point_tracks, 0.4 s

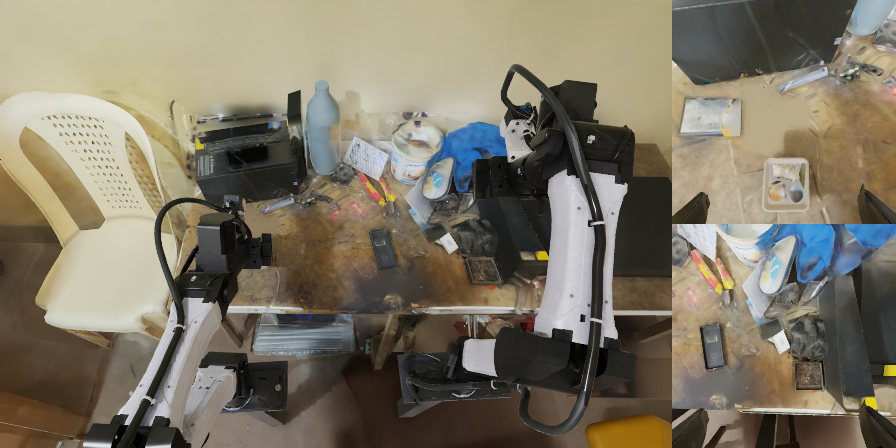R 291 -68 671, 0 6 100, 100 -3 0, 92. L -195 32 817, 3 -30 95, 100 1 -3, 88. Camera 845, 0 -53 -85
0: (534.9, 172.5, 0.551)
1: (468.1, 186.6, 0.671)
2: (530.9, 185.0, 0.671)
10: (229.2, 260.6, 0.702)
11: (270.5, 239.2, 0.815)
12: (221.1, 238.5, 0.818)

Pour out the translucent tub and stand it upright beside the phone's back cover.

10: (238.2, 273.6, 0.741)
11: (275.6, 250.3, 0.854)
12: (228.6, 249.7, 0.856)
